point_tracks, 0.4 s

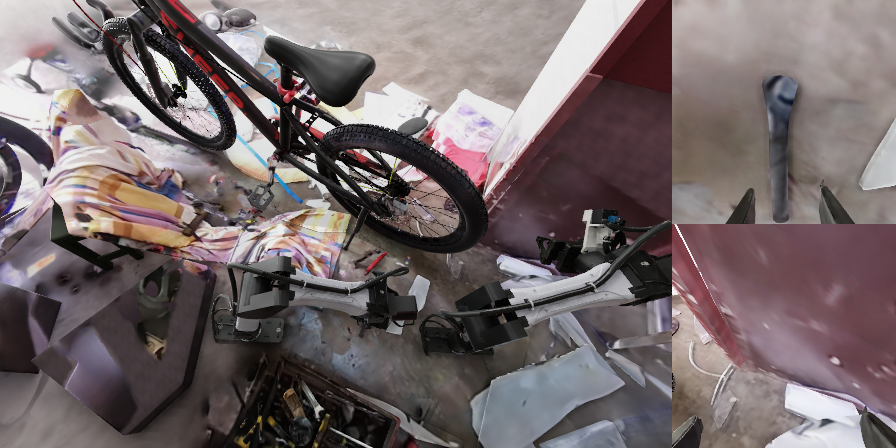R 536 42 680, 8 -43 90, 100 7 -6, 92. L 99 267 849, 6 36 93, 95 27 -17, 37. Camera 916, 0 -51 -86
0: (599.1, 270.8, 0.572)
1: (537.2, 240.1, 0.683)
2: (586.2, 243.7, 0.677)
10: (371.5, 311.0, 0.737)
11: (378.7, 317.2, 0.844)
12: (360.2, 311.0, 0.853)

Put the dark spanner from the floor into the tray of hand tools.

0: (599.2, 270.8, 0.572)
1: (537.2, 240.0, 0.683)
2: (586.3, 243.7, 0.677)
10: (366.9, 314.7, 0.761)
11: (373.6, 320.8, 0.868)
12: (355.3, 314.8, 0.877)
